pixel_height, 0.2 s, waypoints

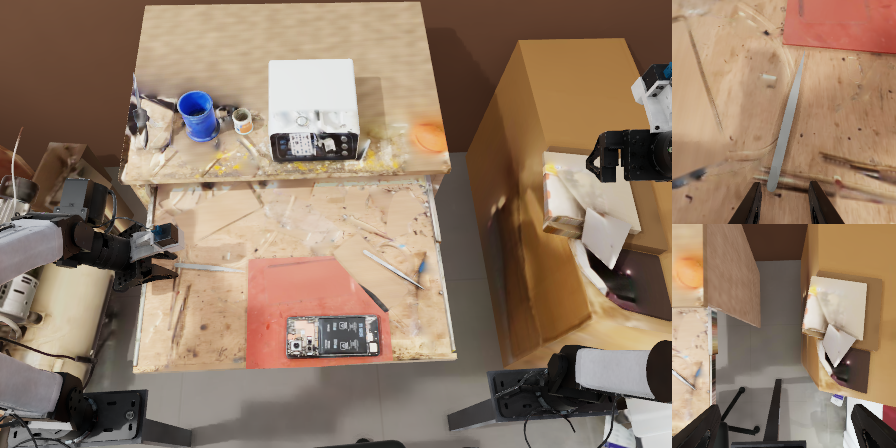R 435 587 391, -2 90 44, 100 0 4, 95. L -277 857 327, 63 77 10, 17 0 -99, 35. Camera 885, 3 90 44, 100 -3 0

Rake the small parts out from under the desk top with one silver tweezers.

L171266026508510481501
